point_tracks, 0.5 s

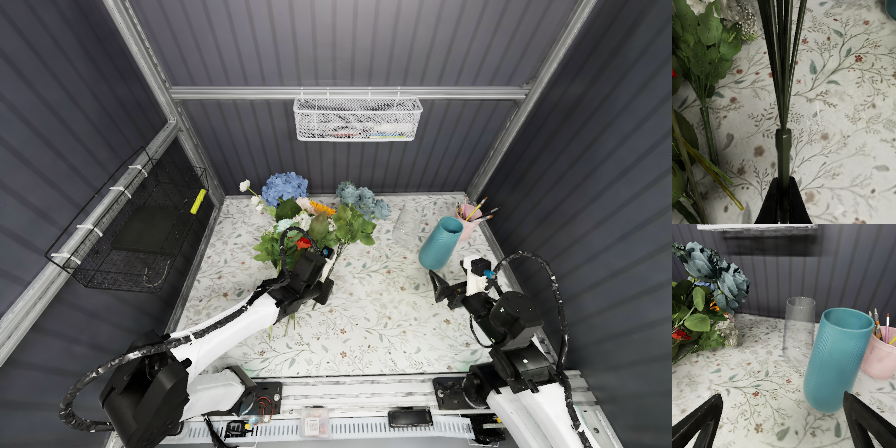R 300 122 645, -29 -62 73, 96 -23 19, 94. L -32 176 741, 36 7 93, 86 37 -36, 6. Camera 790, 0 -63 -78
0: (481.2, 309.1, 0.558)
1: (429.6, 275.5, 0.635)
2: (466.6, 264.2, 0.656)
10: (307.0, 288.6, 0.629)
11: (329.1, 283.7, 0.736)
12: (321.9, 279.7, 0.745)

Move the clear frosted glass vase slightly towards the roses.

0: (441.4, 291.3, 0.590)
1: (406.7, 255.7, 0.684)
2: (447.2, 255.3, 0.683)
10: (304.1, 279.6, 0.597)
11: (340.3, 265.5, 0.673)
12: (335.4, 261.3, 0.684)
